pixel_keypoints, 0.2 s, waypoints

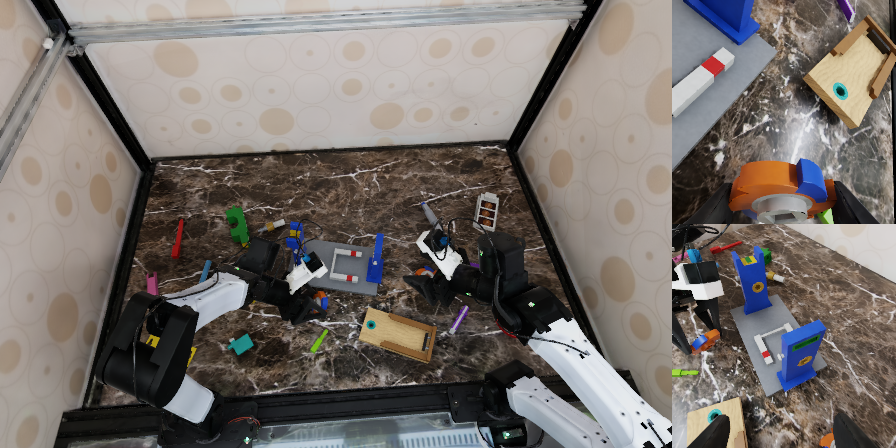R 168 88 809, -68 -15 72, 60 -67 43, 63. L -45 185 912, 77 34 54, 34 50 -80, 61. Camera 927, 0 -54 -84

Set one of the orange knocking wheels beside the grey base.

R635586500570587498592541501 L429604527480623528477600487
